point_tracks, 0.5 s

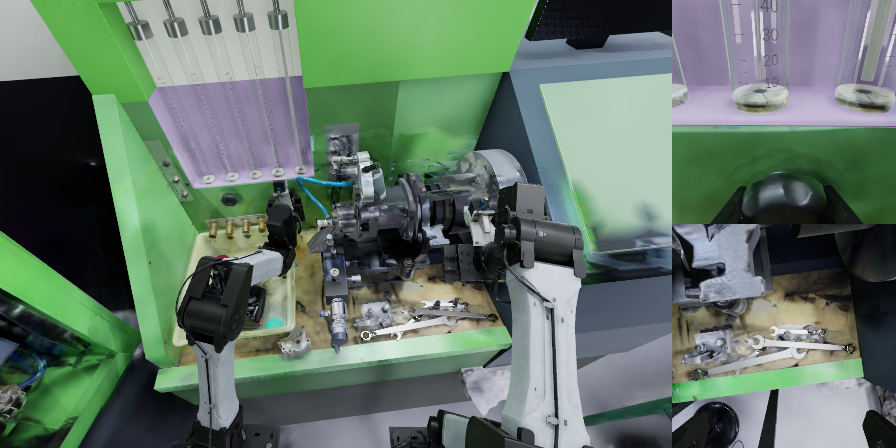R 271 89 607, 4 26 96, 100 -1 -4, 95. L -150 -89 901, -11 -74 67, 99 -11 5, 46. Camera 830, -3 -66 -75
0: (498.5, 258.9, 0.491)
1: (441.3, 267.8, 0.609)
2: (499.0, 267.7, 0.605)
10: (286.2, 223.8, 0.821)
11: (297.3, 193.3, 0.903)
12: (275.2, 195.5, 0.900)

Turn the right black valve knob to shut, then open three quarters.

10: (285.9, 224.0, 0.820)
11: (290.8, 187.2, 0.881)
12: (282.1, 201.3, 0.919)
